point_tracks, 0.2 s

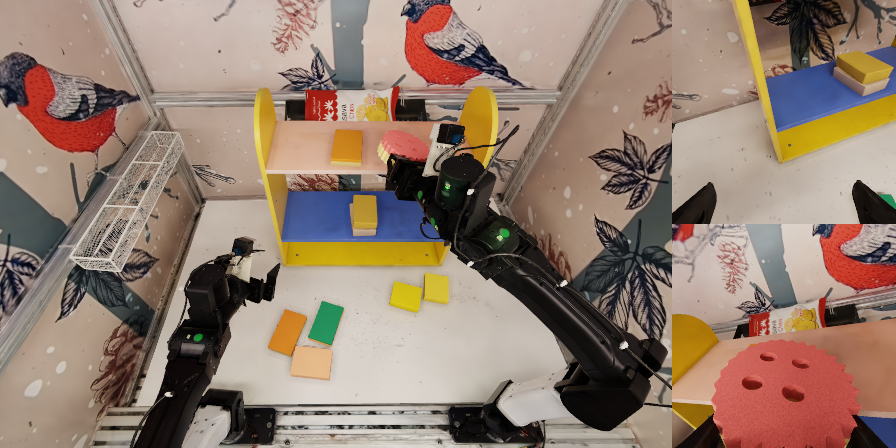R 144 -125 639, -22 -68 70, 94 4 33, 78. L -183 89 764, 27 -49 83, 95 30 -14, 93. Camera 898, -1 -64 -77
0: (435.8, 198.6, 0.555)
1: (387.0, 158.2, 0.623)
2: (430.3, 163.3, 0.656)
10: (230.5, 296.4, 0.665)
11: (280.3, 269.5, 0.756)
12: (236.4, 254.5, 0.772)

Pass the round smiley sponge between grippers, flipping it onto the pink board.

0: (408.9, 180.6, 0.609)
1: (377.1, 148.1, 0.697)
2: (421.0, 148.6, 0.699)
10: (226.7, 292.0, 0.662)
11: (274.1, 262.8, 0.758)
12: (228.3, 255.2, 0.774)
